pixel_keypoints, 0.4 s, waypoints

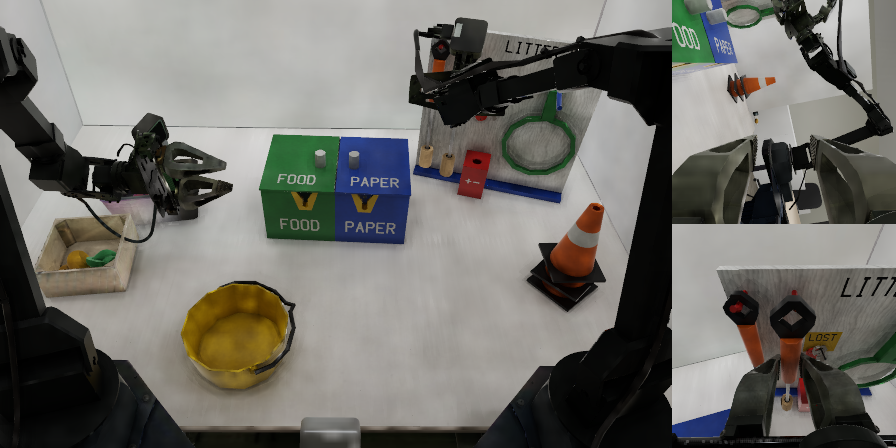R 219 -236 901, 29 -35 89, 95 21 -23, 20. L -168 -69 756, 100 0 -1, -1 -55 -83, 43. Camera 697, 0 -72 -70

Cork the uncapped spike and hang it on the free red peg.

R623308508622294505634296510 L305429501382407498390450502
